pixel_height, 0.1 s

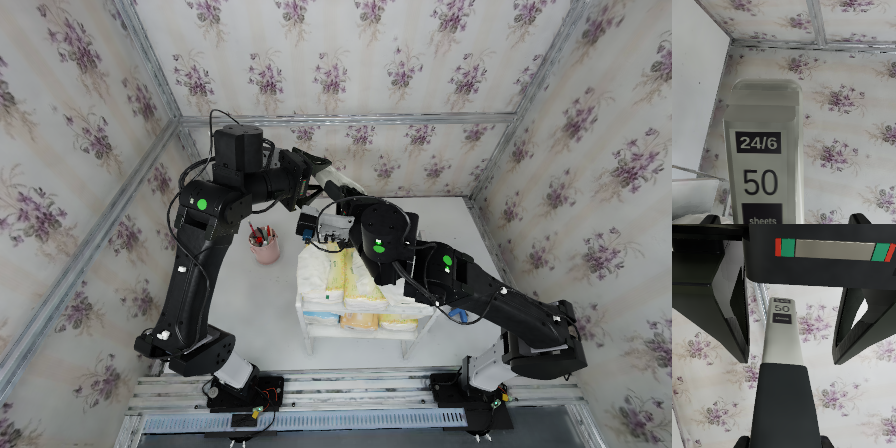R 17 372 381, -36 9 93, 23 -96 18, 29. L -27 368 439, 73 32 61, 26 -95 19, 57. Camera 876, 1 77 64, 100 -1 0

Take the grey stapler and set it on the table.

R345197506500501501471 L322176509500500500501
